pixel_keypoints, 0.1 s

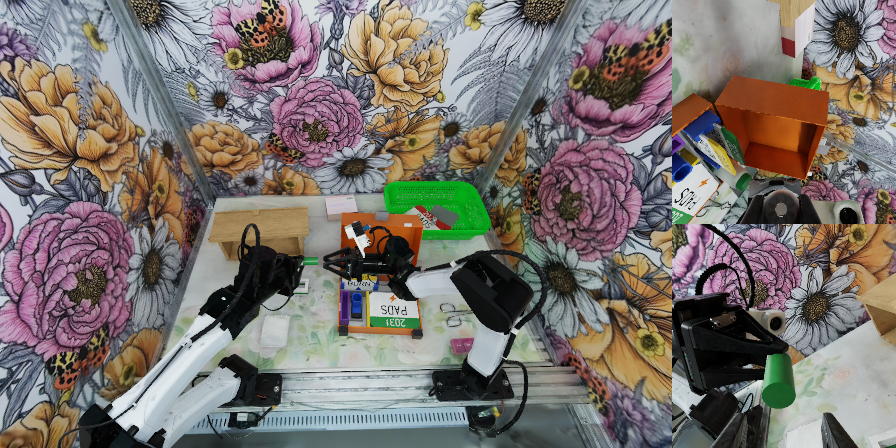R -21 103 771, -100 -4 -5, -3 -26 97, 45. L -96 102 757, 45 -26 86, 0 -96 -28, 21. Camera 881, 0 -65 -76

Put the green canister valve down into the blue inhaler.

R533557498489564491489548501 L436586500464551504465562496
